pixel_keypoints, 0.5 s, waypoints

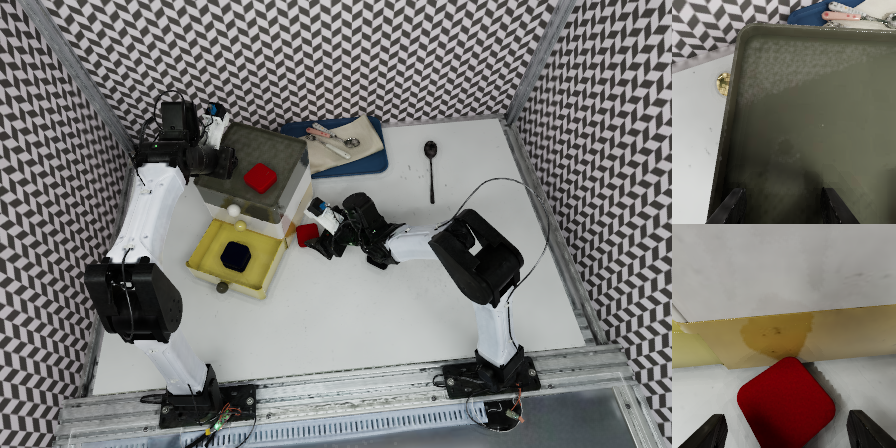R -51 19 1018, -76 -3 65, 41 -79 45, 72. L -253 -144 916, 17 -14 98, 96 23 -13, 43. Camera 942, -2 -49 -87

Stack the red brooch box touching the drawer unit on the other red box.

R515514504469540498487485507 L366413525405424522377416524
